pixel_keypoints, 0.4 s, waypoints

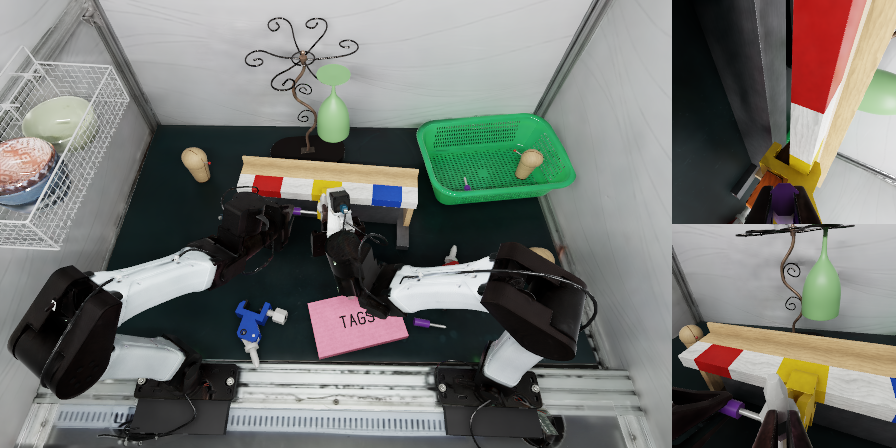R -17 -29 794, -26 -73 63, 96 -17 20, 8. L -104 -28 862, 43 -39 82, 6 -89 -45, 15. Camera 861, 0 -54 -84

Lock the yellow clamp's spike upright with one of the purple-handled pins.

R508546499484481499499478501 L425513502457475505457486497
